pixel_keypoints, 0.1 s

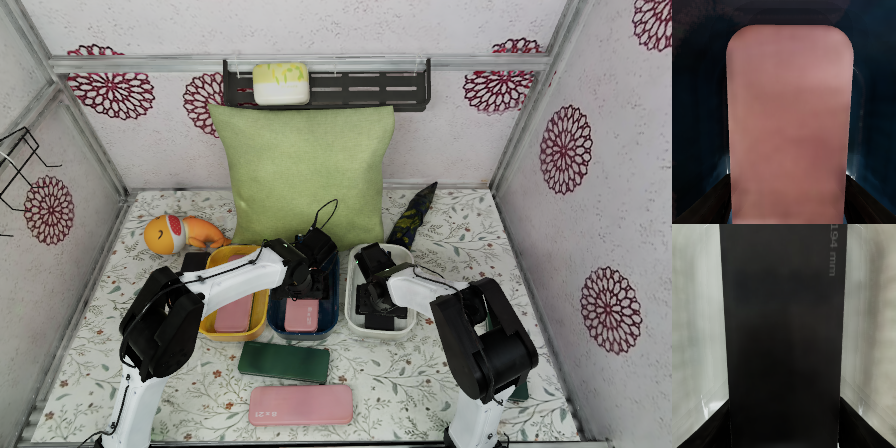R 107 199 948, 3 37 93, 100 6 -5, 70. L -80 163 947, 1 36 93, 100 0 -1, 76. Camera 878, 0 -64 -77

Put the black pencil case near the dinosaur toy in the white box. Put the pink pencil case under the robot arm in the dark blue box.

R547608512531620510554623512 L463587508480603508455603507
